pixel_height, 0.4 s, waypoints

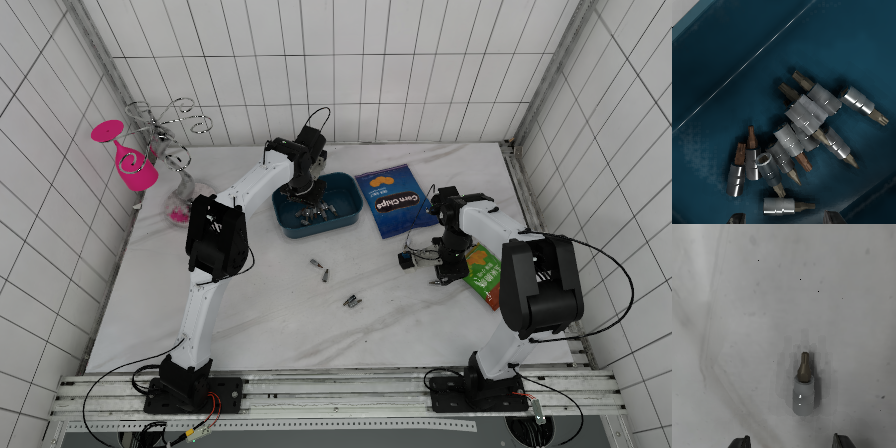R 253 860 436, 0 100 -9, -3 9 100, 35. L -77 831 645, 10 96 25, 92 1 -39, 33. Camera 909, 0 82 57, 100 1 0

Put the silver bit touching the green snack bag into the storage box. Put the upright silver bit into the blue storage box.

R444273054502498499499 L315226127490490504499
